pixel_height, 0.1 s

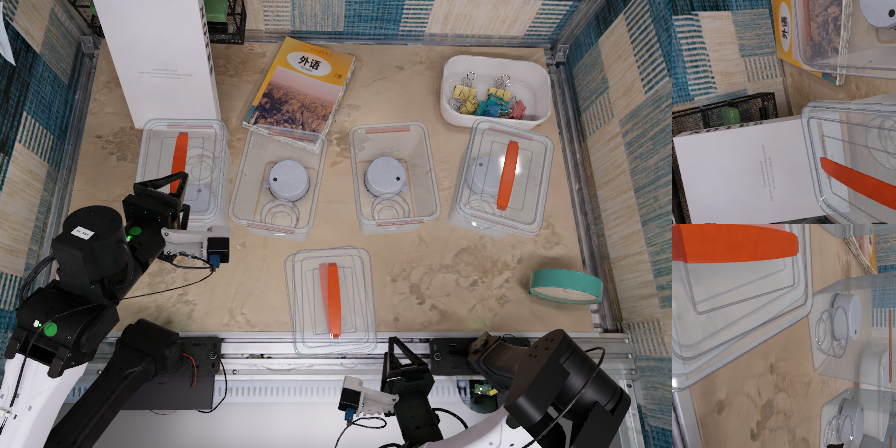R 118 775 4, -21 51 84, 9 -84 53, 40. L -220 610 232, 27 49 83, -18 87 -45, 62. Camera 877, 2 96 30, 100 -3 0

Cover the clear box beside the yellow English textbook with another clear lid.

R373366095513484505499 L165193282498493498501
